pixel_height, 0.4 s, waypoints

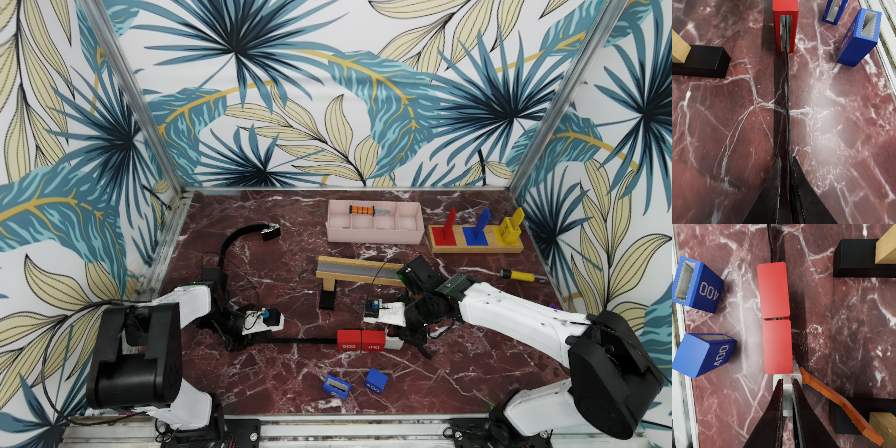R 141 794 322, -41 91 3, 8 1 100, 8. L -156 833 321, 65 76 -1, -2 1 -100, 10. Camera 865, 1 77 63, 100 -1 0

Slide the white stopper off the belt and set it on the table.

R393332070500501499492 L269339028499500500490
